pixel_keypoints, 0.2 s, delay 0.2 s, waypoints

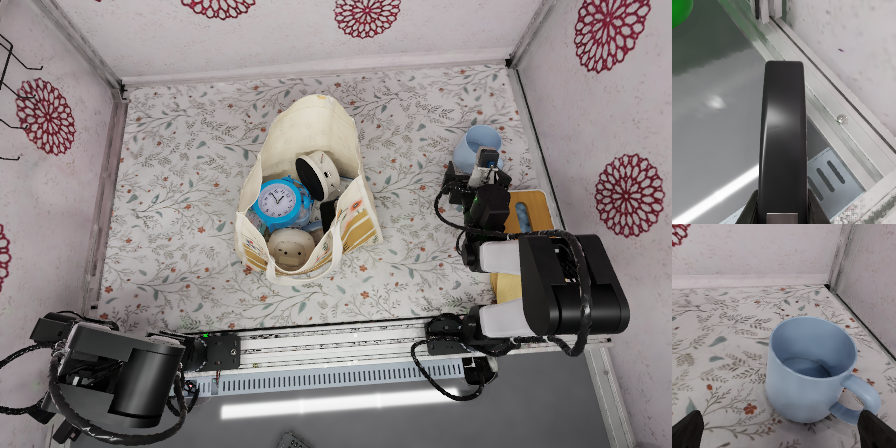R 317 -130 829, 14 -79 60, 99 10 -10, 94. L -502 360 739, -35 84 41, -87 -45 18, 25. Camera 845, -1 -33 -94

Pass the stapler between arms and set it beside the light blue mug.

R640475500 L256674428244721442249733443
